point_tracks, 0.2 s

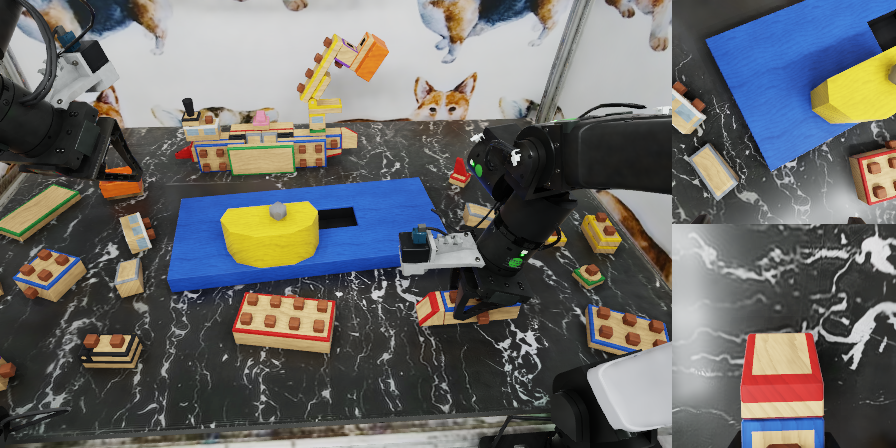R 161 101 560, -30 72 63, -2 -67 75, 32. L -260 -64 497, 32 29 90, 93 9 -36, 60. Camera 505, 0 -74 -67
0: (510.6, 237.7, 0.485)
1: (464.3, 318.4, 0.541)
2: (454.8, 286.5, 0.579)
10: (6.1, 114.7, 0.389)
11: (137.5, 170.6, 0.482)
12: (86.2, 167.6, 0.511)

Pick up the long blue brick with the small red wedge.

0: (502.1, 237.4, 0.464)
1: (472.0, 308.8, 0.541)
2: (468.3, 295.7, 0.555)
10: (52.4, 121.4, 0.417)
11: (179.1, 154.1, 0.502)
12: (133.5, 167.3, 0.538)
